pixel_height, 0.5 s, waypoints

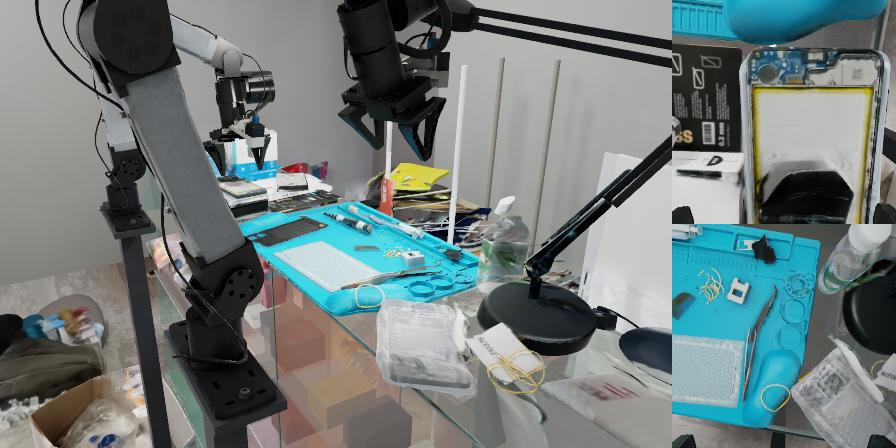R 86 137 678, 31 91 27, 65 1 -76, 83. L -216 276 1128, 13 97 -21, -80 -2 -60, 92. Camera 371, 0 34 94, 100 0 0

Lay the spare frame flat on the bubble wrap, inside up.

R382169194496469501492 L254160108504512501501
